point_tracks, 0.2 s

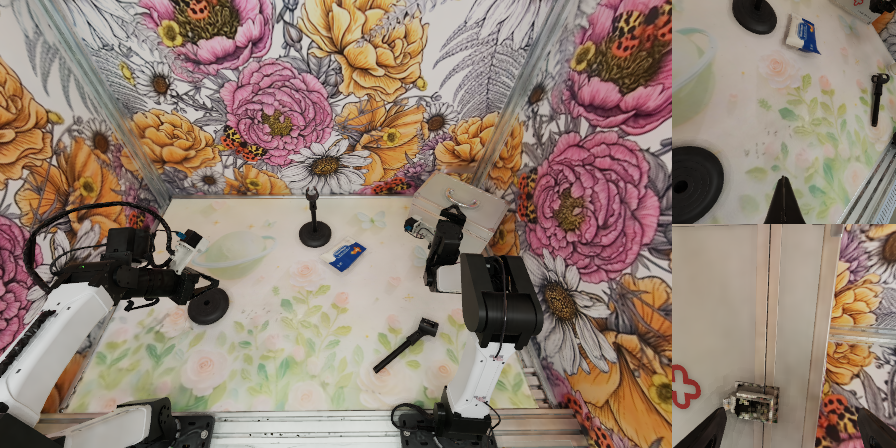R 338 -9 868, 43 -58 69, 5 -75 -66, 96. L -287 139 676, 61 17 77, 76 14 -64, 0. Camera 797, 0 -65 -76
0: (442.3, 246.4, 0.784)
1: (443.8, 235.2, 0.906)
2: (455.6, 205.5, 0.830)
10: (156.0, 282.8, 0.584)
11: (214.4, 285.0, 0.670)
12: (210.2, 282.6, 0.683)

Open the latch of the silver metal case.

0: (442.7, 244.4, 0.771)
1: (444.2, 232.4, 0.891)
2: (456.7, 202.4, 0.813)
